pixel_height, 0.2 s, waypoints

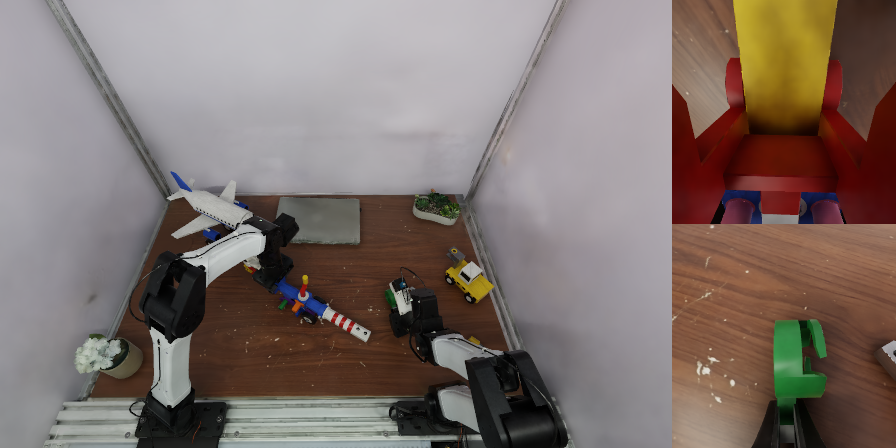R 180 880 391, -25 72 64, 93 0 37, 11. L -167 835 453, -1 100 0, 53 0 85, 52. Camera 896, 0 78 63, 100 -1 0

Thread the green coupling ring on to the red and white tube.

R397312044488492486489 L277284062499499500486
